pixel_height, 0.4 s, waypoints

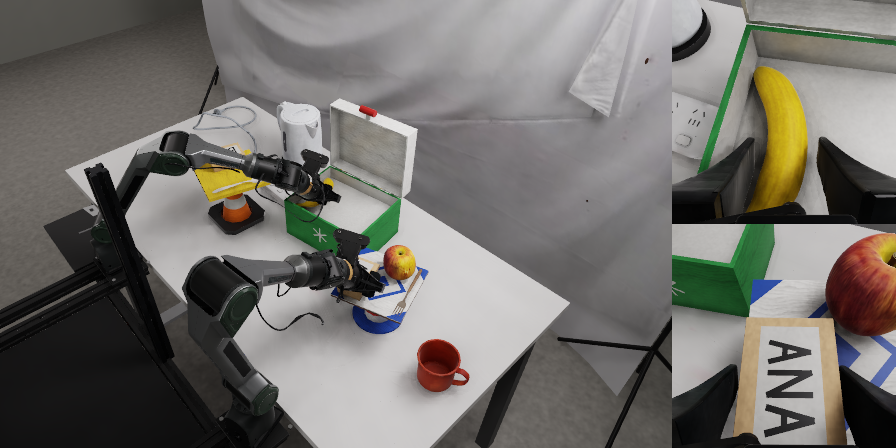R 46 895 804, 31 74 59, 88 0 -47, 75. L -44 924 1130, 31 75 59, 88 1 -48, 48. Camera 1037, 0 68 74, 100 0 0

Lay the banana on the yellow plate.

R353271180499499500500 L323194106500503499499
